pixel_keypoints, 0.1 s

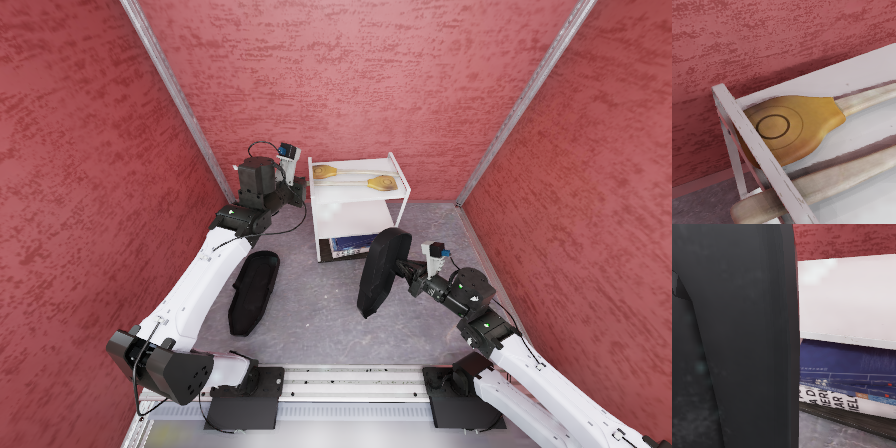R 188 111 626, -64 -46 61, 76 -27 60, 4. L -97 -124 611, 37 -49 79, 92 31 -24, 0. Camera 797, 1 -64 -77

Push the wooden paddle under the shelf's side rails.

R613594445573541411577537401 L436460543465429512461431524
